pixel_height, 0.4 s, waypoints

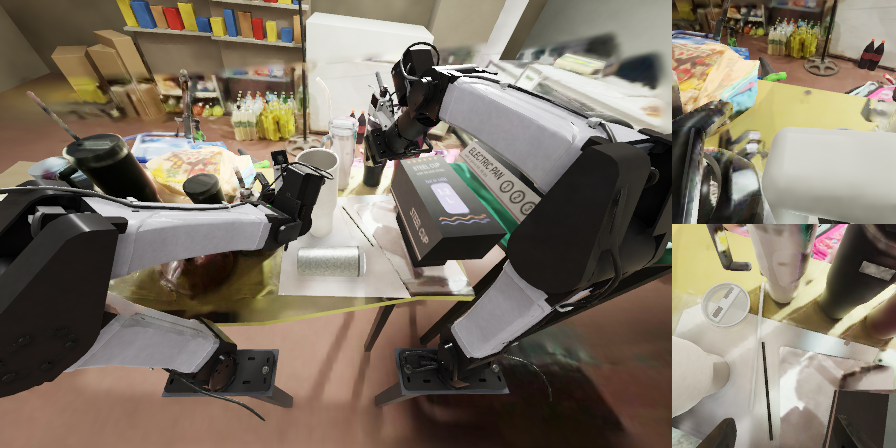R 110 319 495, -23 81 54, 93 1 38, 62. L -128 391 448, -32 36 88, 94 2 33, 34. Camera 567, 1 76 65, 100 -1 0

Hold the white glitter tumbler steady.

R379157248500501500499 L285190176501502499499
